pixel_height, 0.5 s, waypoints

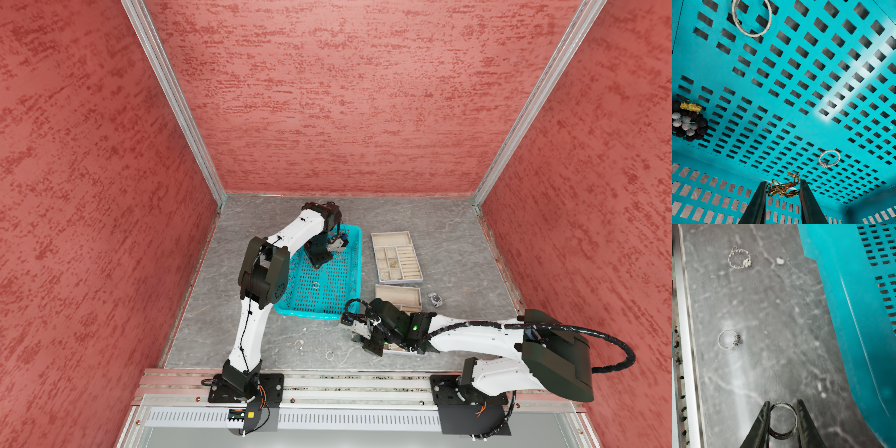R 62 830 250, -60 78 15, 26 1 97, 21. L -67 818 491, -11 99 -5, 49 1 -87, 25. Camera 880, 0 77 63, 100 0 0

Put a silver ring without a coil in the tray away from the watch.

R397293071489485518496 L353277170503458480494
